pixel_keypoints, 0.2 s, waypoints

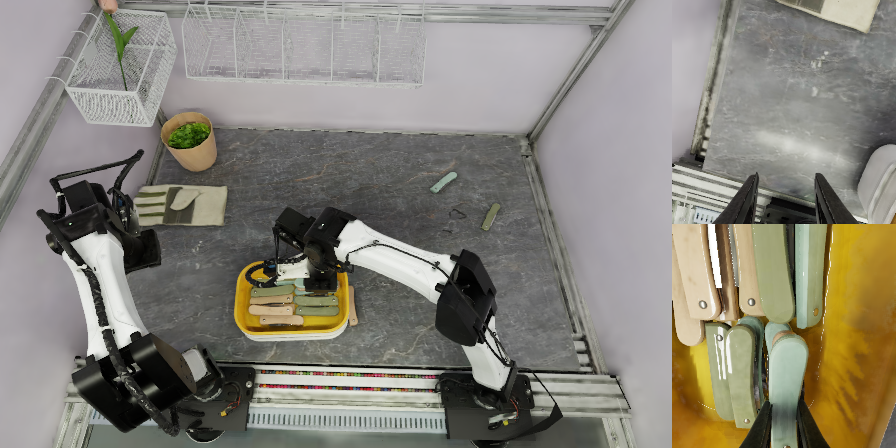R -41 128 864, -12 48 87, -3 -88 48, 19. L -392 74 799, -9 26 96, 96 -24 16, 40. Camera 936, 2 -48 -88

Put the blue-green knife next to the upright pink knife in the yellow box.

R486555498482595503482579494 L285536500325549499298559500
